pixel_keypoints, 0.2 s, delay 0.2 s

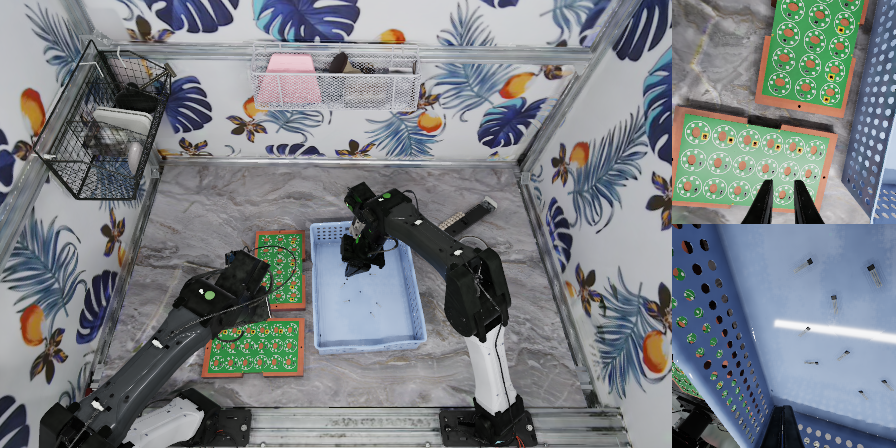R 32 115 982, -38 65 66, 93 27 27, 2. L -177 181 872, 6 22 97, 97 -26 0, 15. Camera 981, 2 -55 -84

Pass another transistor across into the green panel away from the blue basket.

R532511470499557459504561458 L423618464447593470429605474
